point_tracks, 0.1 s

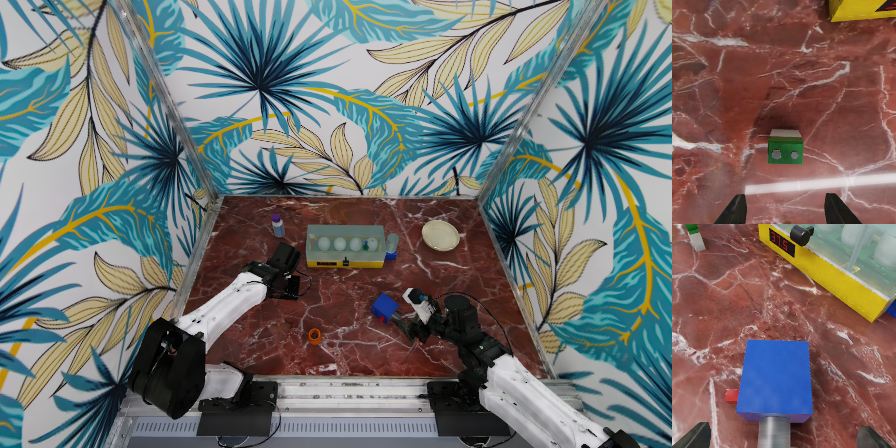R 199 254 821, -63 -12 77, 66 -60 45, 83. L -153 201 861, 1 32 95, 100 7 -4, 45. Camera 889, 1 -62 -78
0: (441.5, 327.0, 0.729)
1: (394.0, 323.9, 0.798)
2: (413.3, 298.2, 0.844)
10: (278.0, 285.0, 0.747)
11: (296.6, 290.1, 0.860)
12: (275.7, 288.4, 0.862)

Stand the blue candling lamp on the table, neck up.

0: (440.4, 328.6, 0.731)
1: (393.3, 326.5, 0.800)
2: (412.4, 301.0, 0.848)
10: (278.0, 285.0, 0.747)
11: (296.4, 290.1, 0.860)
12: (275.9, 288.5, 0.862)
